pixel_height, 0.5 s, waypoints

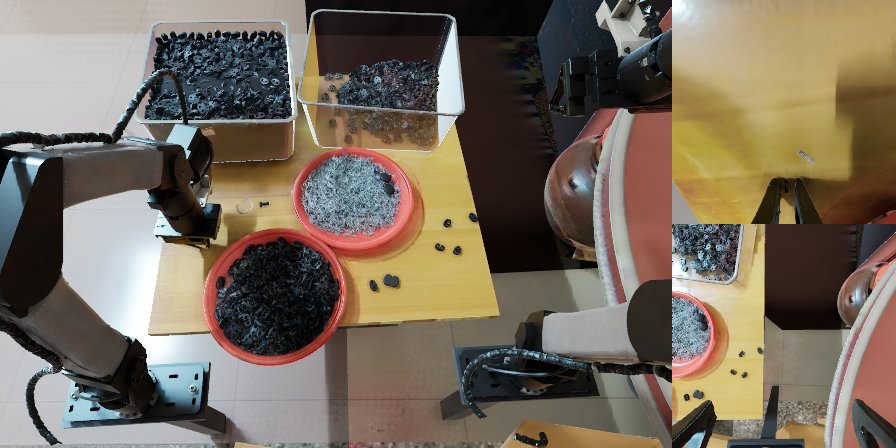R 331 400 411, -2 89 46, 100 -1 6, 93. L -244 701 364, 0 100 1, 100 0 -4, 13. Camera 714, 0 87 50, 100 0 0

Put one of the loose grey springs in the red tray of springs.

L202245012498499500487
